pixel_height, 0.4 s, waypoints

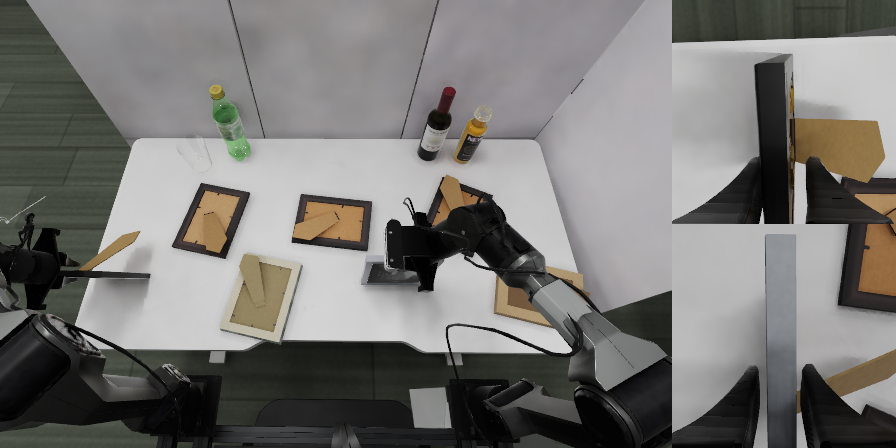R 126 666 246, -33 94 7, 0 -8 100, 21. L -534 680 229, -4 97 25, 2 -25 97, 22. Camera 848, -1 90 44, 100 1 0

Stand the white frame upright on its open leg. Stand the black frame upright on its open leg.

R402262178500501501497 L072275159497500499498
